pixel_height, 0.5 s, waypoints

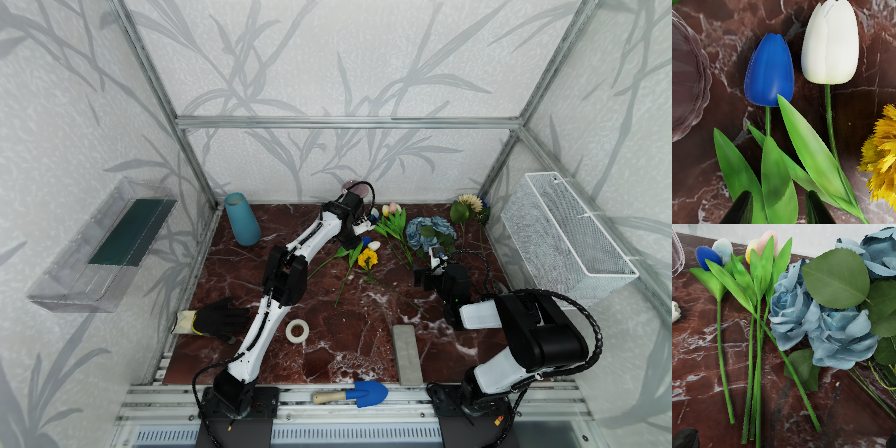R 319 801 489, -7 42 91, 98 -12 14, 94. L 59 821 591, 23 94 23, 49 9 -87, 29. Camera 882, 0 77 64, 100 0 0

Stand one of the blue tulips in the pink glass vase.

R429265080 L353247014500500500499
